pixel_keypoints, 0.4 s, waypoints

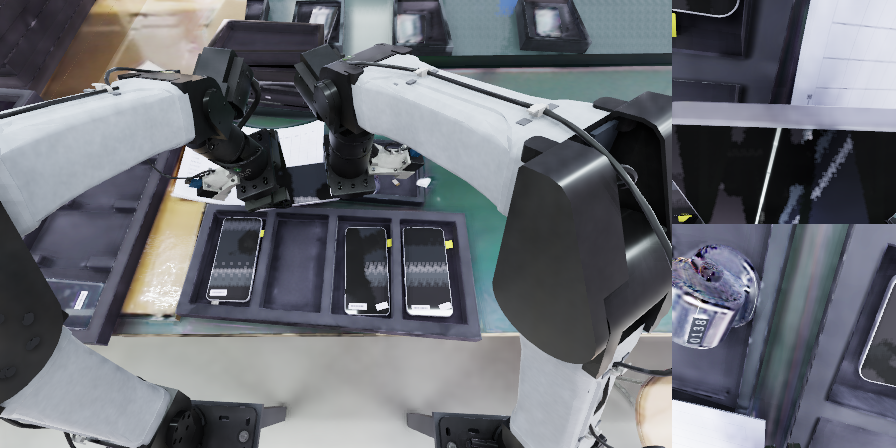R 17 -65 556, -2 31 95, 14 94 -31, 7. L -93 -70 558, 37 24 90, -19 -93 33, 76. Camera 551, -3 -48 -88

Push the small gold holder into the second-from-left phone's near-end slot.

R508391503499439498501454502 L404397499444411494451472505
